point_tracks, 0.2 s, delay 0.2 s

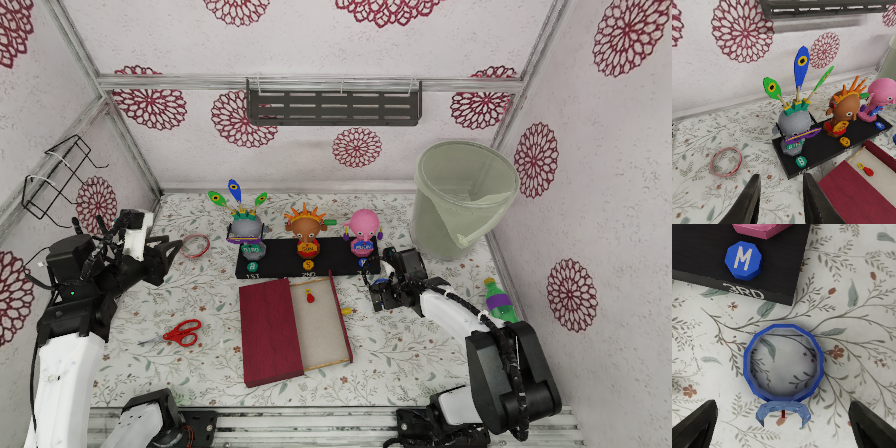R 151 186 923, -14 19 97, 96 -20 18, 95. L -352 41 719, 36 -45 82, 92 29 -24, 30. Camera 887, 1 -64 -77
0: (406.5, 292.4, 0.806)
1: (371.6, 297.1, 0.912)
2: (410.8, 287.1, 0.933)
10: (120.6, 275.5, 0.621)
11: (179.7, 246.7, 0.713)
12: (160.9, 239.5, 0.725)

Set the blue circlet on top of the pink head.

0: (401.7, 291.5, 0.838)
1: (368.5, 295.0, 0.945)
2: (406.5, 285.2, 0.965)
10: (120.7, 275.6, 0.621)
11: (179.9, 246.9, 0.713)
12: (160.9, 239.6, 0.725)
